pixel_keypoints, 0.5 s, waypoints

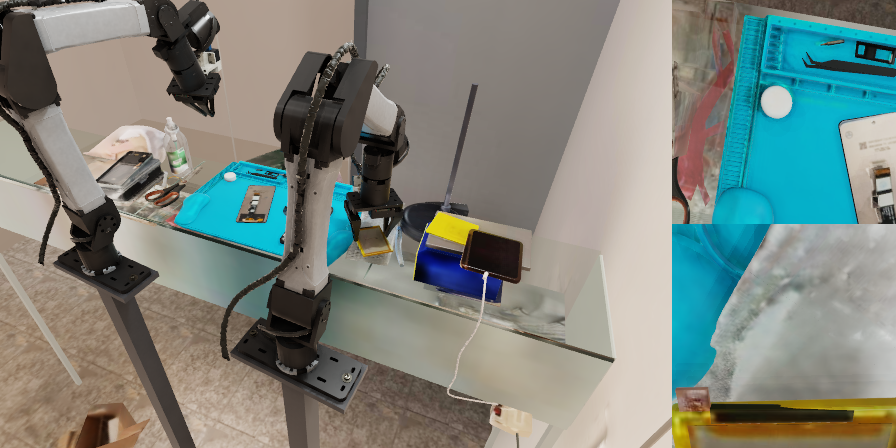R 73 20 873, -3 82 57, 97 -11 21, 64. L -293 -257 951, 9 47 88, 97 14 -18, 13. Camera 591, 1 -80 -60

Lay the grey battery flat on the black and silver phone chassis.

R539429490517507497553500494 L352271500381334499365332501
